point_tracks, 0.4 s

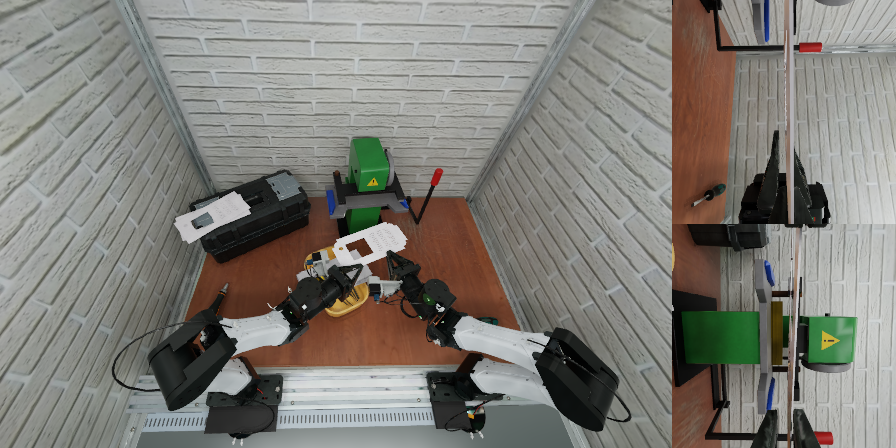R 158 92 794, -42 -71 56, 1 -63 -78, 10. L 64 123 760, 77 -49 42, 4 -62 -79, 2. Camera 900, 3 -62 -79
0: (414.2, 290.3, 0.726)
1: (389.3, 258.3, 0.806)
2: (391.0, 252.7, 0.782)
10: (325.2, 293.6, 0.709)
11: (359.2, 266.2, 0.751)
12: (358.4, 270.0, 0.768)

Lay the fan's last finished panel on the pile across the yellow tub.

0: (413.7, 288.5, 0.724)
1: (389.2, 255.0, 0.797)
2: (390.5, 251.4, 0.781)
10: (325.2, 293.4, 0.708)
11: (359.2, 265.9, 0.750)
12: (358.5, 269.3, 0.765)
